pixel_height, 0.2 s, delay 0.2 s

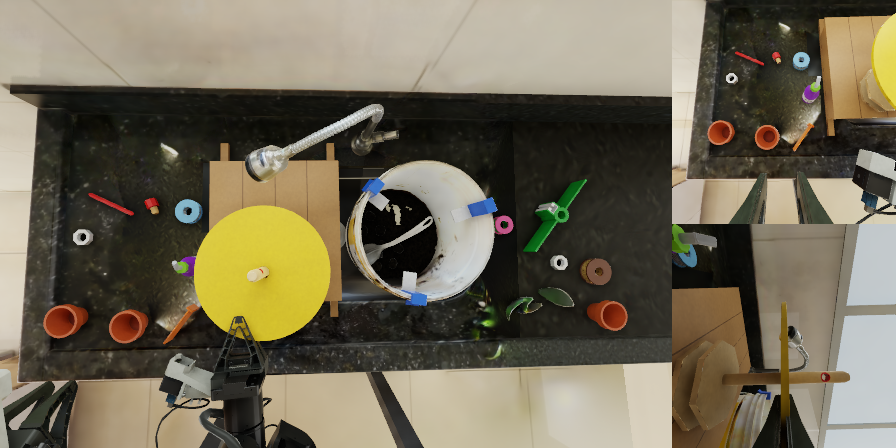R -115 507 -111, -8 -1 100, 2 -100 -1, 5. L -316 431 -173, 0 82 57, 100 0 0, 25. Camera 692, 6 99 8, 100 -6 0

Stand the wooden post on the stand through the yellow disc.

R242317144501501501495 L058392260500500500499
